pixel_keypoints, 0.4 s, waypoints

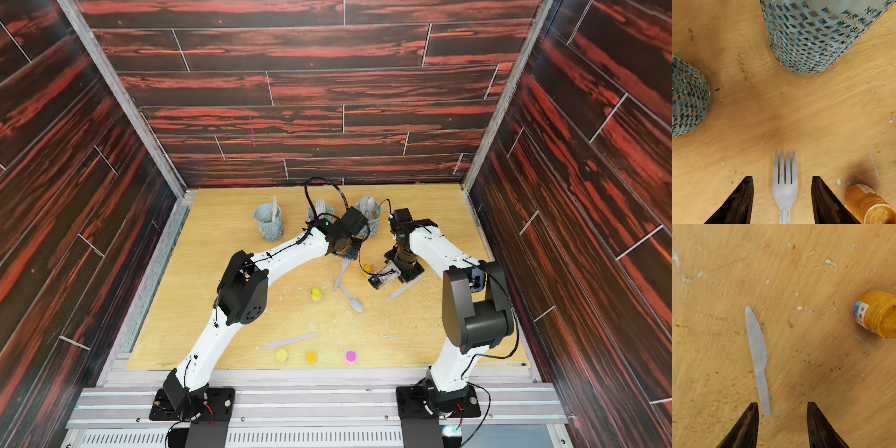R 191 154 905, 1 55 83, -54 -70 47, 35. L 36 78 981, 18 18 97, 94 26 -22, 41. Camera 881, -1 -62 -78

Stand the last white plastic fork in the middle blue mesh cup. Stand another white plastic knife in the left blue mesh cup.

R570556505571600492557576502 L505532498521543497500534499
